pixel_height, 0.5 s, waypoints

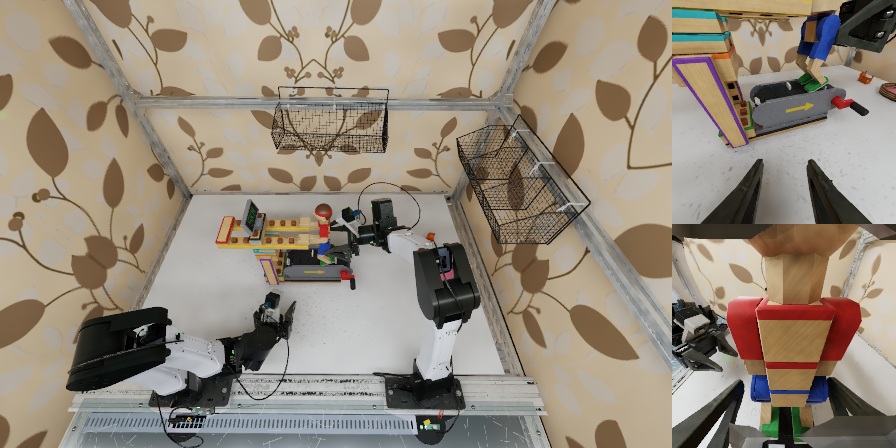R -25 677 485, -99 16 -3, -3 2 100, 89. L -148 770 328, 31 28 91, 94 1 -33, 48. Camera 867, 0 78 63, 100 0 0

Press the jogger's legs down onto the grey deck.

R328238194502501500501 L286302097500500500499
